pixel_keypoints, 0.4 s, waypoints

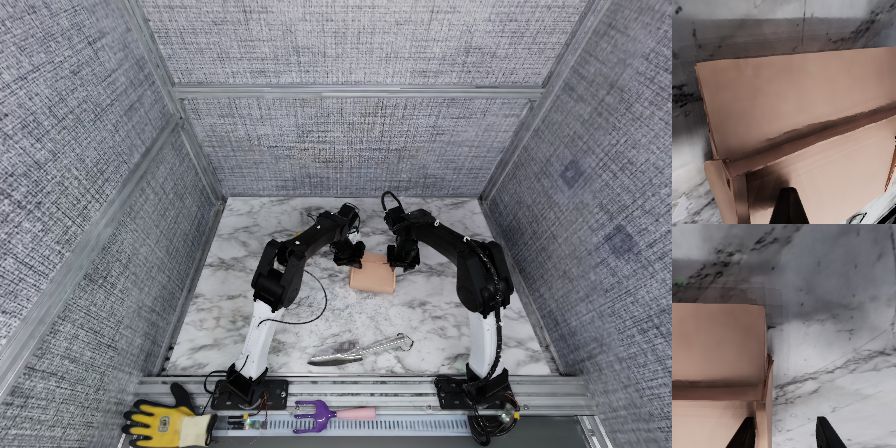R 215 152 953, 0 65 76, 99 9 -8, 36. L 81 143 961, 49 62 61, 86 -21 -46, 0. Camera 881, 0 -64 -77

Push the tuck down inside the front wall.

R568535500552564501571567499
